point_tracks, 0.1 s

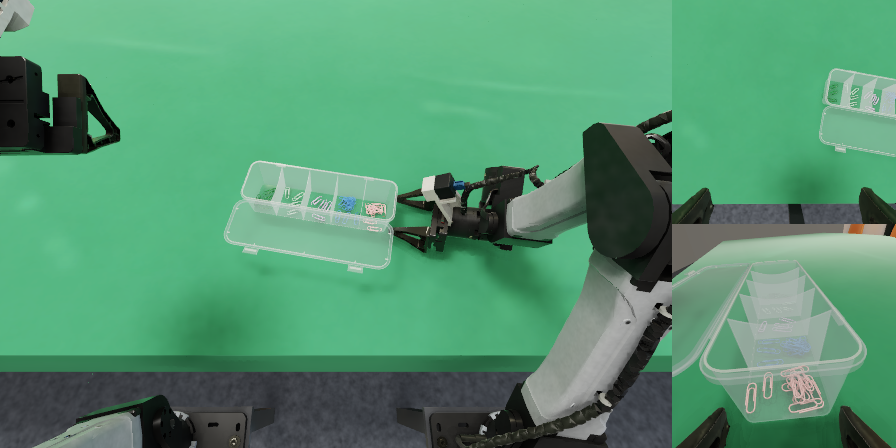R 117 -17 621, -96 -12 26, 24 -84 49, 70. L -268 -88 322, 1 -2 100, 100 -1 -1, 93. Camera 568, 1 -46 -89
0: (466.0, 222.7, 0.589)
1: (394.5, 235.4, 0.599)
2: (401.7, 195.7, 0.643)
10: (-104.1, 84.1, 0.202)
11: (118.5, 132.6, 0.322)
12: (2.7, 133.9, 0.322)

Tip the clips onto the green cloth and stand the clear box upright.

0: (473.8, 212.7, 0.559)
1: (398.4, 228.5, 0.578)
2: (406.3, 187.6, 0.621)
